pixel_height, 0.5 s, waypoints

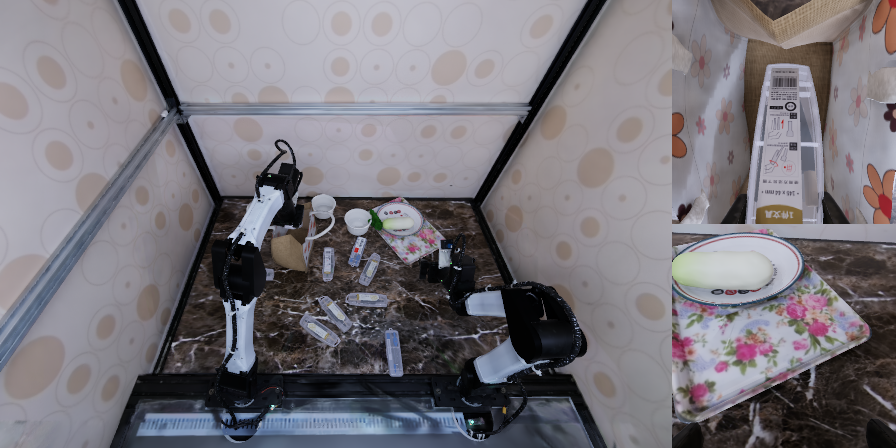R 353 821 520, -5 50 87, 100 -1 7, 95. L -143 724 597, 1 97 26, 99 1 -11, 37. Camera 892, 1 77 64, 100 -1 0

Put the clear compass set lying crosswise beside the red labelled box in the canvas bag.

R434261070 L293230131491503500486
